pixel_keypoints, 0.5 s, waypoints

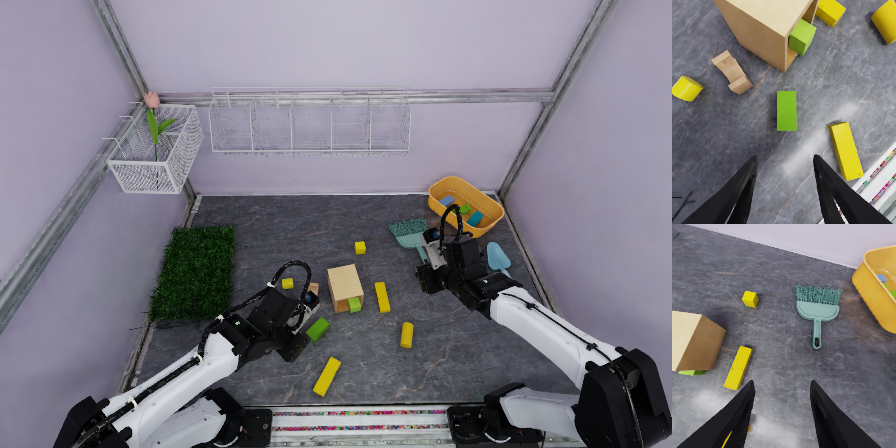R 235 119 865, -24 -4 97, 94 -27 22, 55. L -91 272 808, 33 29 90, 72 53 -44, 55. Camera 878, 0 -64 -77

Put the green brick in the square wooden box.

R615581500575575499602560501 L453667571483679565465653559
